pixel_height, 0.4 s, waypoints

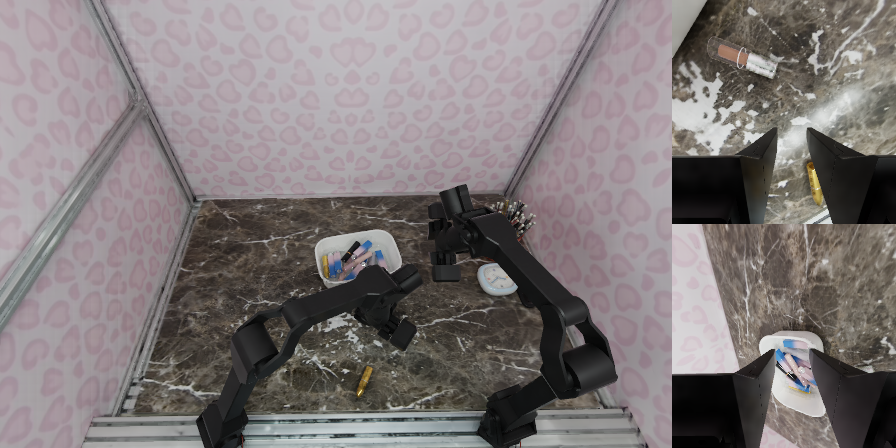R 241 691 500, -15 86 48, 1 49 -87, 31. L 98 814 335, 8 99 7, 79 -2 -61, 27. Camera 884, 0 77 64, 100 0 0

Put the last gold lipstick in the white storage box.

R431246193500500500501 L366374046492476511501
